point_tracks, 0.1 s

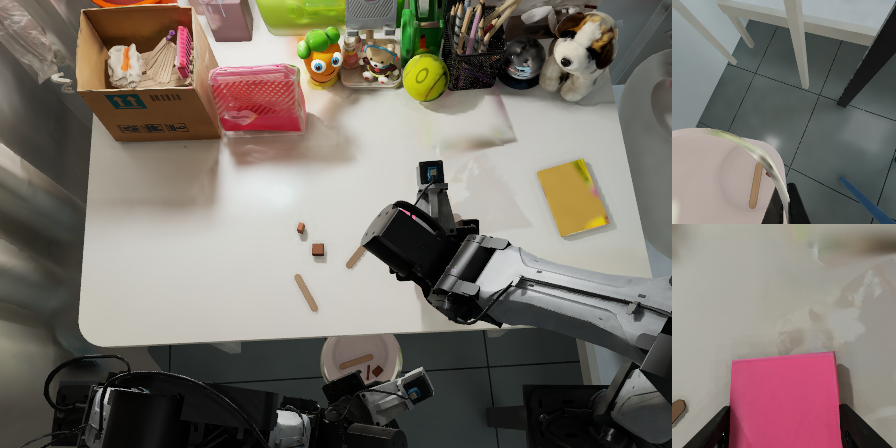R 127 13 853, 3 -27 96, 100 -7 -5, 70. L 71 237 899, 50 -18 85, 46 88 -9, 4. Camera 851, -5 -30 -95
0: (439.9, 262.6, 0.737)
1: (395.6, 235.9, 0.855)
2: (461.6, 231.3, 0.850)
10: (344.5, 425.1, 0.797)
11: (389.1, 395.4, 0.898)
12: (381.2, 380.1, 0.900)

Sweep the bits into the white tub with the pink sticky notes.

0: (439.1, 263.7, 0.747)
1: (397.1, 233.8, 0.863)
2: (457.8, 230.3, 0.859)
10: (344.5, 425.0, 0.797)
11: (388.4, 394.0, 0.898)
12: (381.9, 381.4, 0.900)
